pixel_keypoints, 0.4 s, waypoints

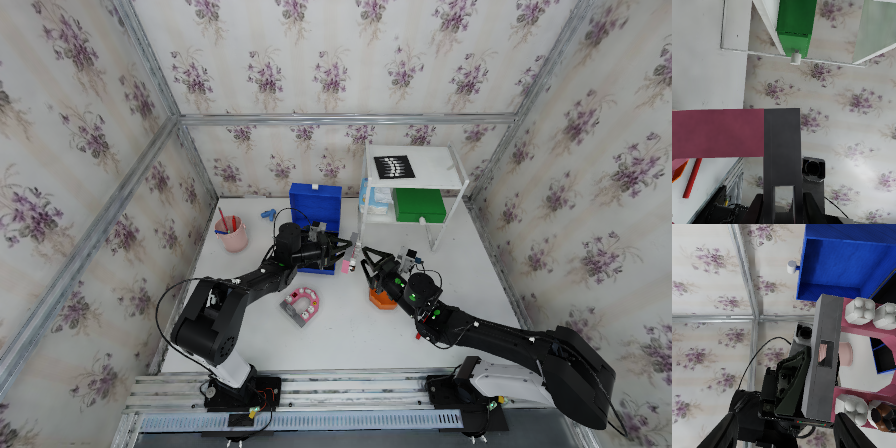R 84 91 750, -62 -60 51, 0 65 76, 59. L 33 67 812, 95 -13 28, 10 -73 -67, 21. Camera 882, 1 -63 -77

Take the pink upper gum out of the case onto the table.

R562596500531538505529560496 L472535476513519469512526454
